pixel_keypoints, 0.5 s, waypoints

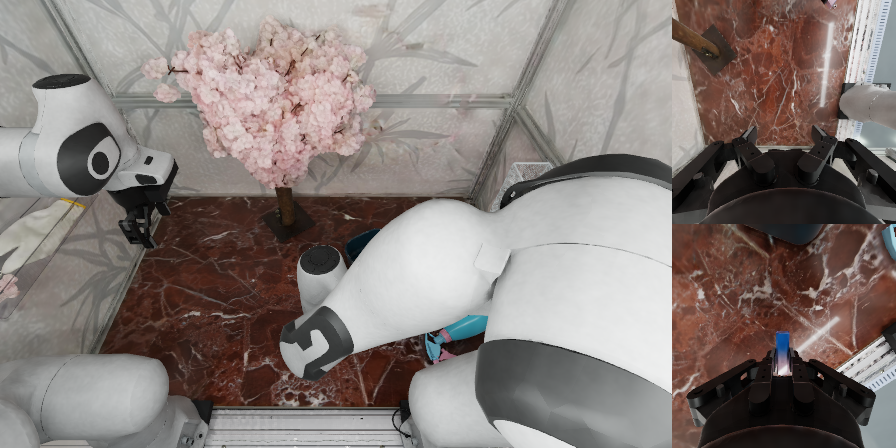R -27 271 805, 0 65 76, 73 52 -44, 18. L -385 10 707, -1 64 77, 2 77 -64, 85. Camera 872, -1 -65 -76

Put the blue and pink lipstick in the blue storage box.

R534535609528570593533577602
